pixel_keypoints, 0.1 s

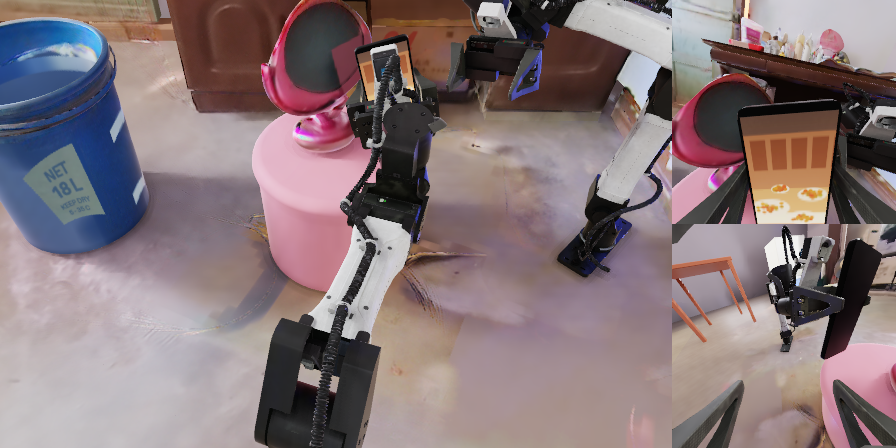R 221 -208 826, -49 72 -49, -84 -25 48, 93. L 75 -202 773, -7 -84 54, 97 -17 -14, 74. Camera 865, 0 -68 -73

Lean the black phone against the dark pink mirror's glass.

R668236505681307501607295506 L564367533553293563520307539
